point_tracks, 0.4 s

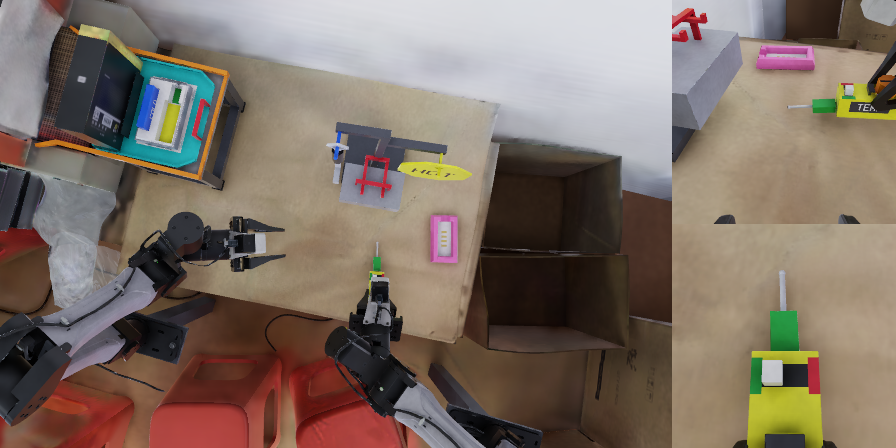R 83 150 946, 8 -63 77, 100 6 -5, 30. L -112 37 877, 95 -2 31, 4 100 -6, 46. Camera 1010, 0 -6 -100
0: (375.1, 343.8, 0.854)
1: (363.9, 294.8, 0.947)
2: (387.7, 296.6, 0.945)
10: (214.1, 245.3, 0.840)
11: (278.6, 260.2, 0.876)
12: (277.6, 226.3, 0.879)

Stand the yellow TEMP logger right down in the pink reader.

0: (407.0, 341.9, 0.836)
1: (395.4, 289.2, 0.920)
2: (405.3, 289.3, 0.920)
10: (214.1, 245.3, 0.840)
11: (278.6, 260.2, 0.875)
12: (277.6, 226.3, 0.879)
